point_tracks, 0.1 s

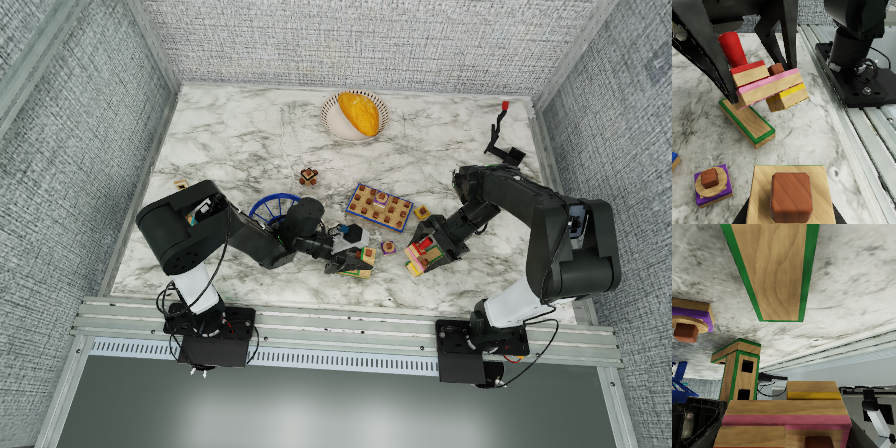R 194 73 836, -61 62 49, 49 79 -37, 63. L 73 81 840, 93 30 20, -17 86 -48, 31. Camera 865, 0 -46 -89
0: (462.9, 223.6, 0.777)
1: (411.1, 241.5, 0.852)
2: (432.2, 271.5, 0.821)
10: (318.3, 244.2, 0.816)
11: (366.5, 269.8, 0.827)
12: (369.5, 249.4, 0.852)

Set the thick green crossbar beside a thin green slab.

0: (462.9, 223.6, 0.777)
1: (416.2, 248.8, 0.844)
2: (426.8, 263.8, 0.828)
10: (326.6, 229.4, 0.794)
11: (370.3, 262.0, 0.809)
12: (373.9, 254.4, 0.818)
